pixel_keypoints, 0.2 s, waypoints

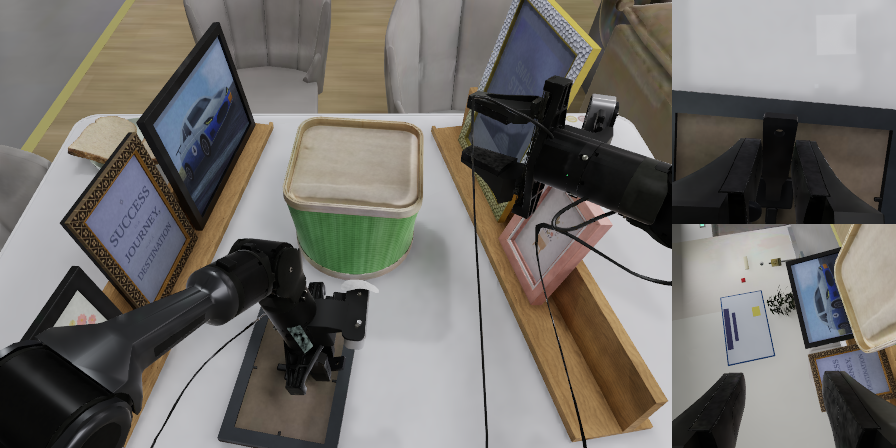R 159 -105 563, -72 -42 56, 0 80 60, 48. L -18 191 699, 28 67 69, -15 74 -66, 17. Camera 706, -1 -67 -75

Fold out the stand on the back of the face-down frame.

R746417500646317500636400500 L444632492489701501487681486
